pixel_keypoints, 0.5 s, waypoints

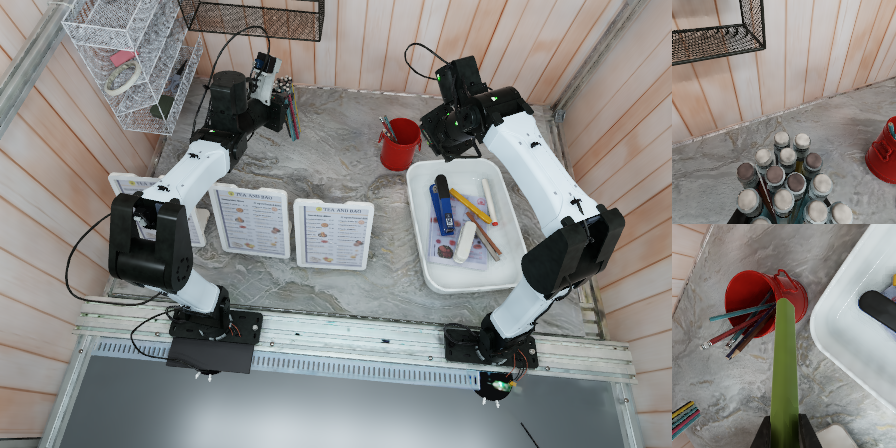R 204 -180 860, -14 -3 99, 54 83 10, 16. L -116 -284 887, 47 -57 67, 87 45 -23, 31. Camera 921, 2 -46 -89

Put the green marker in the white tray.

R645446584627435574639443569 L415341500452312504444307496
